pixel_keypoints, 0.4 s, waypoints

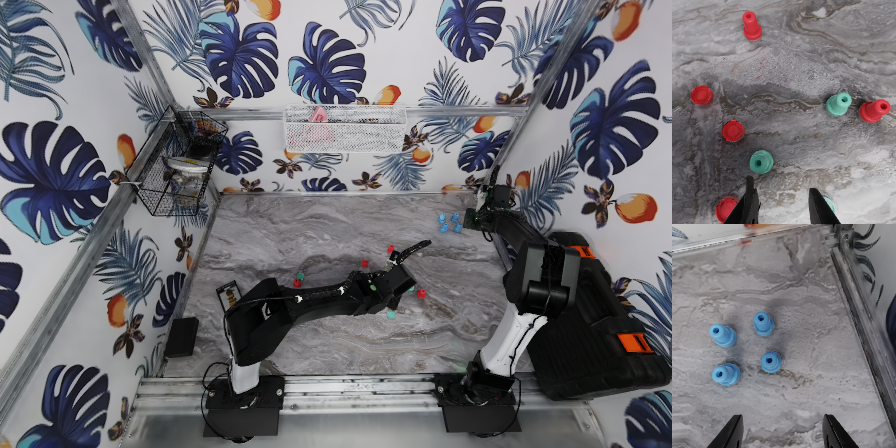R 483 -11 982, 15 1 99, 97 18 -15, 47. L 151 187 837, 30 5 95, 88 36 -30, 33. Camera 884, -1 -63 -78

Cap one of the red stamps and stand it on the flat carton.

R649494498625493499648499497 L581594552597602528581581542
